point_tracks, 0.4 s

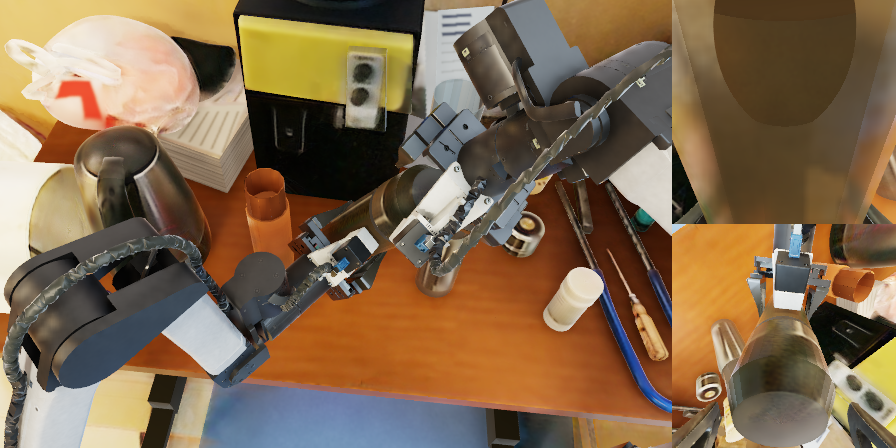R 106 -35 573, -34 19 92, -70 -71 -11, 91. L 37 9 738, 70 -60 38, 62 78 8, 77. Camera 735, 1 -59 -81
0: (506.5, 156.7, 0.462)
1: (470.8, 227.9, 0.579)
2: (399.9, 153.5, 0.567)
10: (299.2, 286.5, 0.693)
11: (384.6, 257.5, 0.742)
12: (340.9, 202.6, 0.735)

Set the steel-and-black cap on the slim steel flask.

0: (489.2, 165.6, 0.480)
1: (458.7, 232.0, 0.598)
2: (386.7, 162.9, 0.583)
10: (299.2, 286.5, 0.693)
11: (375.5, 246.1, 0.741)
12: (350.1, 214.2, 0.736)
